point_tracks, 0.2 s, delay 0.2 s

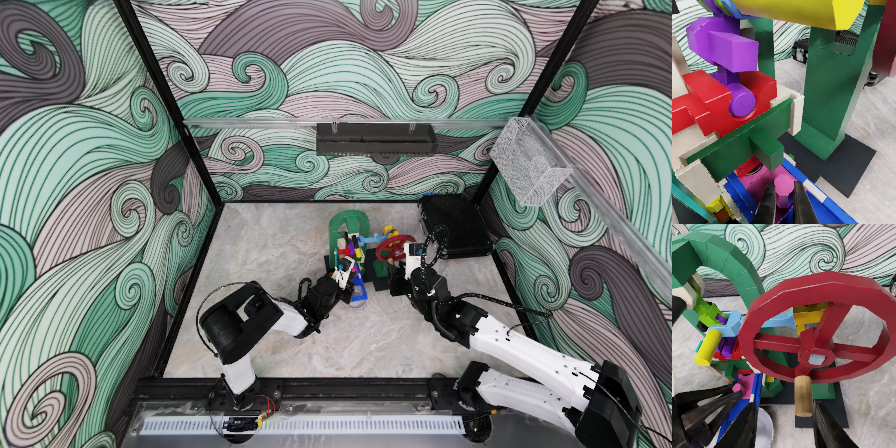R 168 119 784, -29 -43 86, 95 -3 31, 39. L 50 159 890, 55 -43 72, 82 44 -37, 13. Camera 887, 0 -64 -76
0: (417.9, 292.5, 0.681)
1: (385.7, 266.4, 0.775)
2: (404.1, 264.8, 0.793)
10: (330.5, 296.2, 0.804)
11: (355.7, 275.8, 0.884)
12: (347.2, 270.7, 0.896)

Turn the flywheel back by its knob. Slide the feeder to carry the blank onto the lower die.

0: (418.4, 294.9, 0.683)
1: (386.3, 269.2, 0.778)
2: (404.9, 267.7, 0.796)
10: (330.5, 296.2, 0.804)
11: (355.4, 275.6, 0.884)
12: (347.5, 270.9, 0.895)
